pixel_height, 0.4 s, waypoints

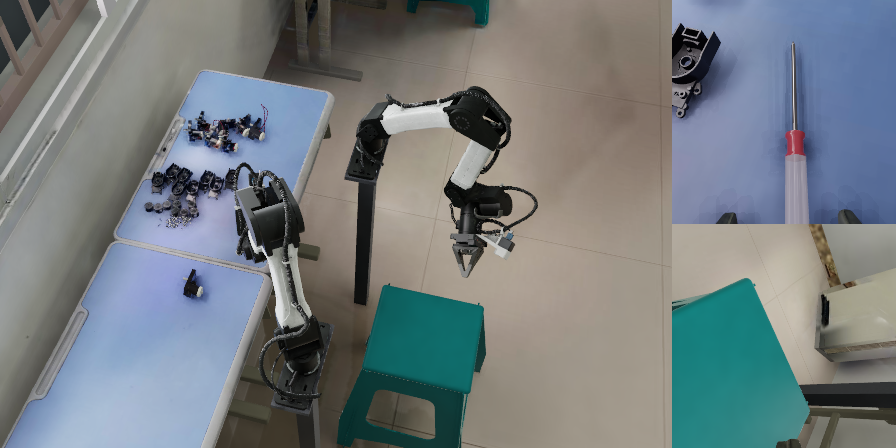R 321 1579 1003, -13 44 -89, -47 -81 -34, 0. L -186 1445 1102, -8 53 85, 100 0 10, 45. Camera 1605, 0 81 59, 100 0 0

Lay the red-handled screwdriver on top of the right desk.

L259200210494499499501
